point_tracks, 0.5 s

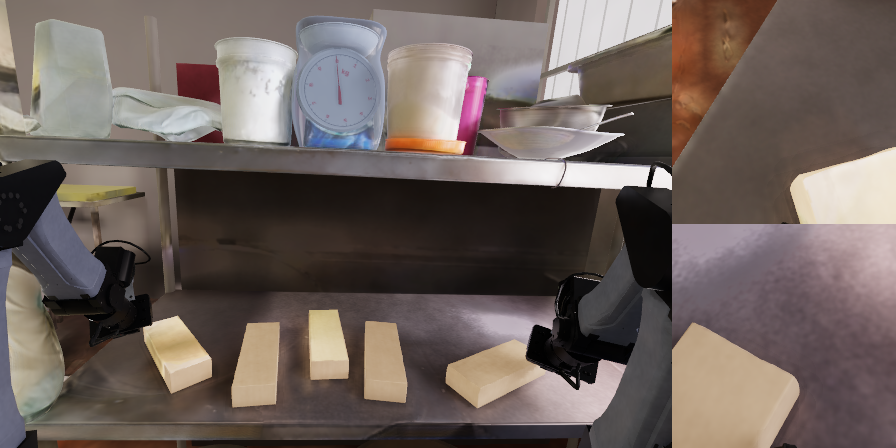R 428 269 637, 30 47 83, 85 26 -46, 0. L -445 219 701, -27 44 86, 91 -18 38, 0. Camera 441, 4 -98 -20
0: (568.6, 350.1, 0.538)
1: (544.7, 356.7, 0.642)
2: (556.3, 361.3, 0.633)
10: (115.6, 312.3, 0.598)
11: (138.5, 322.3, 0.705)
12: (128.1, 325.0, 0.697)

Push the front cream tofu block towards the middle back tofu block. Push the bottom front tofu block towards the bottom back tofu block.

0: (559.2, 367.1, 0.556)
1: (537.6, 370.2, 0.661)
2: (548.8, 374.8, 0.651)
10: (126.6, 333.0, 0.609)
11: (147.7, 340.0, 0.716)
12: (137.5, 342.8, 0.708)
